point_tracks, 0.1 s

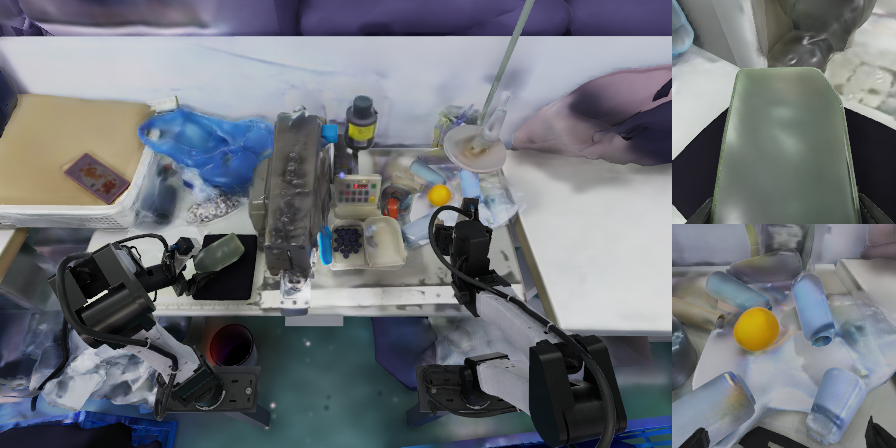R 297 4 929, 20 -52 83, 98 10 -18, 78. L -324 97 964, 70 -20 69, 58 72 -38, 68. Camera 930, -1 -52 -85
0: (463.2, 254.7, 0.829)
1: (438.6, 223.5, 0.938)
2: (481.2, 227.5, 0.920)
10: (156.9, 277.1, 0.881)
11: (214.0, 276.5, 0.947)
12: (198.0, 249.8, 0.980)

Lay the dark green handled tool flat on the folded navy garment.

0: (464.2, 255.2, 0.849)
1: (445.9, 224.2, 0.959)
2: (486.6, 233.8, 0.938)
10: (161.5, 284.5, 0.897)
11: (216.6, 281.2, 0.962)
12: (203.0, 259.9, 0.995)
